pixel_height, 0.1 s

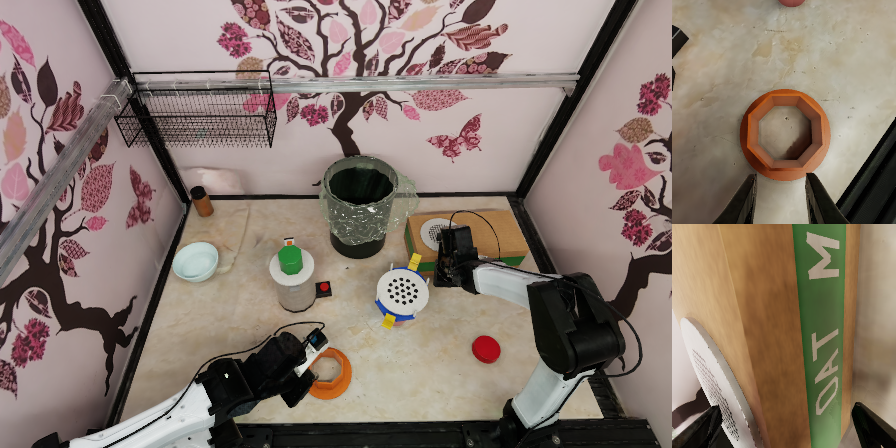R 290 823 577, 5 71 70, -6 70 -71, 91. L -69 809 264, 46 80 39, 65 0 -76, 36. Camera 905, -1 76 65, 100 1 0

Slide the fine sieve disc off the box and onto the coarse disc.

R445266072493500499501 L308370095500500500499
